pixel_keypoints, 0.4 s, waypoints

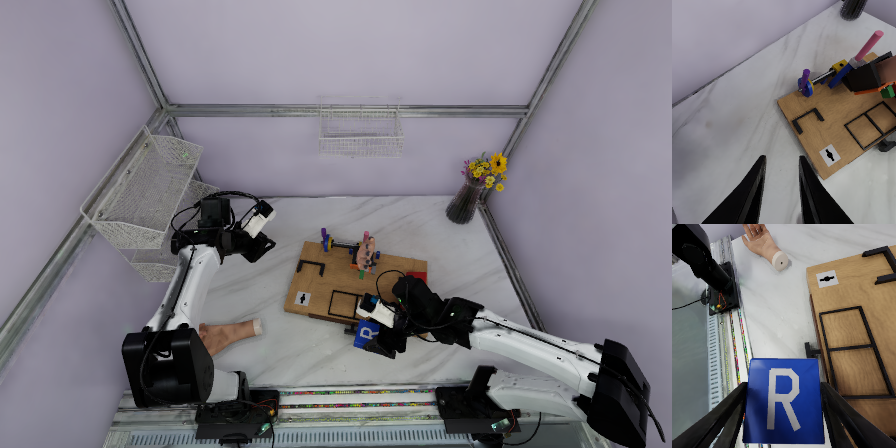R 89 278 747, -69 43 59, 27 -60 76, 70. L -192 48 820, 45 3 89, 76 52 -40, 34. Camera 883, 1 -63 -77

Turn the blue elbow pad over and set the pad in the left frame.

R581649385529683379534661356 L399528496438532498427519494
